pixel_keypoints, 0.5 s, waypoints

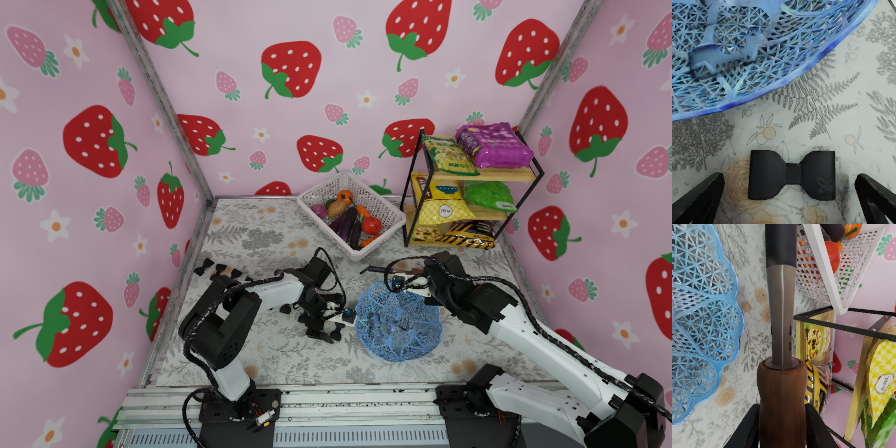R 246 140 799, -6 -12 99, 6 -99 -12, 30. L 1 300 869, 53 68 52, -37 73 -57, 91. Camera 885, 0 -63 -77

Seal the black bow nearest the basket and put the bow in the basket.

R608599500589585499591568501 L478622511493681508507629509
